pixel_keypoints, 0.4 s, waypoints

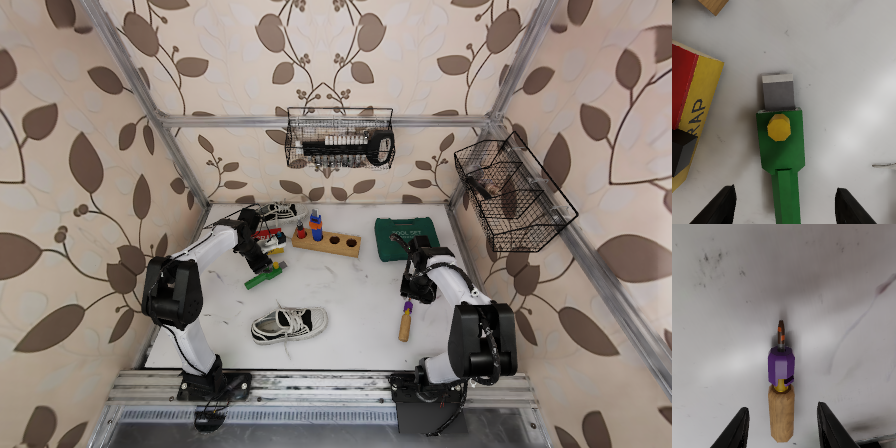R 250 240 866, 2 63 78, 95 23 -21, 46. L -252 140 952, 20 52 83, 54 65 -54, 63. Camera 912, -1 -63 -77

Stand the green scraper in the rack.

R585584500565605501589615499 L424528513436572500424545504
